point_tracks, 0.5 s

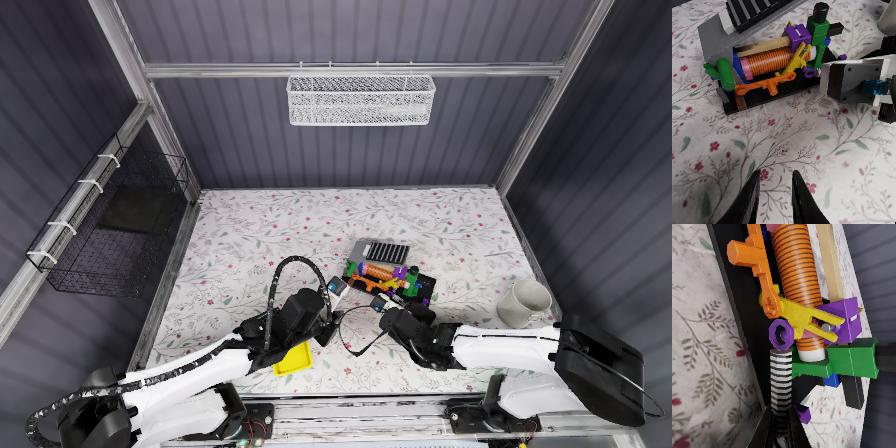R 193 222 861, 6 -25 97, 48 -84 -24, 13. L 0 210 781, 55 -5 83, 71 55 -44, 24. Camera 872, 0 -63 -78
0: (416.6, 333.4, 0.745)
1: (405.2, 312.3, 0.865)
2: (411.8, 302.8, 0.857)
10: (304.4, 326.2, 0.682)
11: (342.6, 317.0, 0.771)
12: (329.6, 304.8, 0.791)

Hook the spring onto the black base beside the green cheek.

0: (418.3, 332.5, 0.762)
1: (408.8, 311.0, 0.881)
2: (412.6, 305.2, 0.876)
10: (304.4, 326.3, 0.681)
11: (342.6, 316.9, 0.771)
12: (329.6, 304.8, 0.791)
